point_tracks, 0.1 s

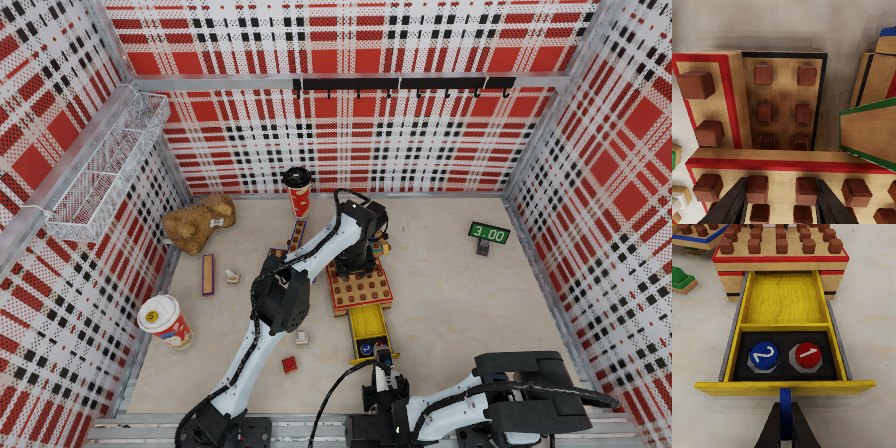R 100 347 826, -12 -35 93, 99 -11 8, 8. L 46 144 948, -1 65 76, 98 -13 12, 45. Camera 899, -1 -64 -77
0: (390.5, 410.3, 0.714)
1: (371.6, 368.6, 0.825)
2: (383.0, 366.9, 0.827)
10: (354.8, 250.2, 0.857)
11: (364.0, 274.1, 0.952)
12: (340.9, 277.6, 0.944)

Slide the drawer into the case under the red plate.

0: (389.1, 405.5, 0.721)
1: (371.8, 364.7, 0.831)
2: (379.8, 363.5, 0.833)
10: (355.0, 257.9, 0.874)
11: (359.6, 284.0, 0.964)
12: (341.8, 286.0, 0.955)
